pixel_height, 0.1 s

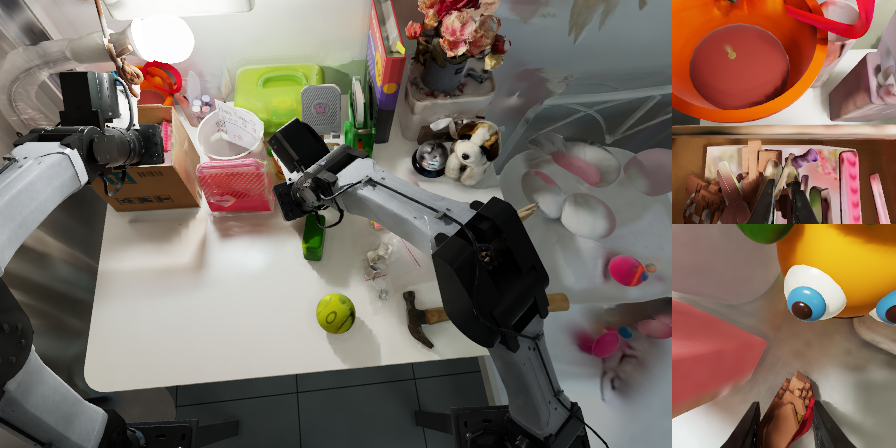R -71 689 353, -34 90 27, 87 19 46, 39. L -331 616 434, -4 80 60, 100 0 7, 13. Camera 721, 1 91 41, 100 -2 0

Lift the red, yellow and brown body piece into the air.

R294198096485488514482 L142129138521499501499
